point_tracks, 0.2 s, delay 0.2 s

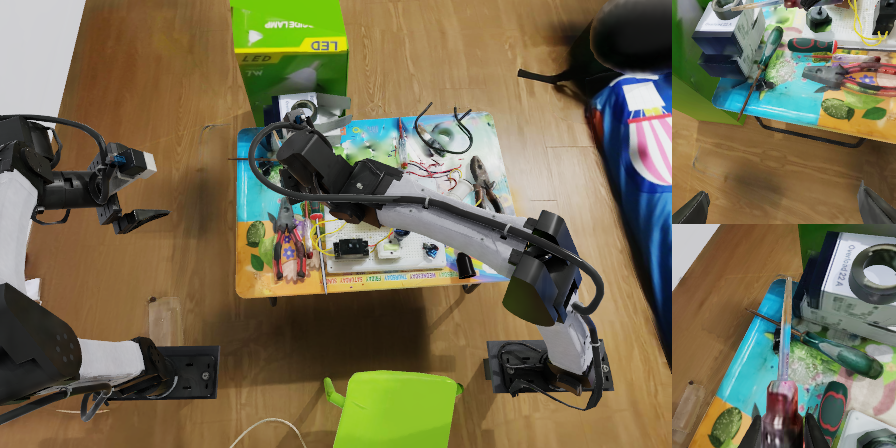R -79 -99 793, -45 -29 85, 87 -36 34, 24. L -313 -63 741, 66 -8 74, 32 93 -18, 91. Camera 854, 1 -34 -94
0: (320.2, 183.5, 0.692)
1: (282.4, 173.9, 0.786)
2: (303.8, 166.4, 0.801)
10: (76.9, 189.3, 0.652)
11: (162.3, 217.4, 0.731)
12: (146.6, 158.5, 0.751)

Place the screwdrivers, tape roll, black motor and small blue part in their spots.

0: (289.5, 194.9, 0.747)
1: (256.4, 188.6, 0.841)
2: (270.0, 182.4, 0.853)
10: (77.1, 189.3, 0.652)
11: (162.5, 217.7, 0.731)
12: (146.7, 158.3, 0.751)
